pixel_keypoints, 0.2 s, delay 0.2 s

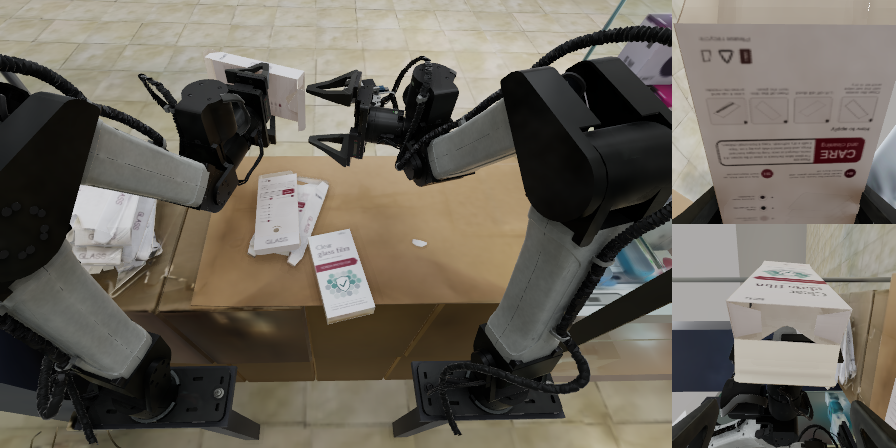R -34 -177 553, -98 -17 9, -3 60 80, 93. L -124 -236 597, 25 -77 59, 3 -60 -80, 81. Camera 555, 2 -58 -82

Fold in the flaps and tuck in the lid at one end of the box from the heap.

R551356500479290496480381503 L407363495434263496440337491
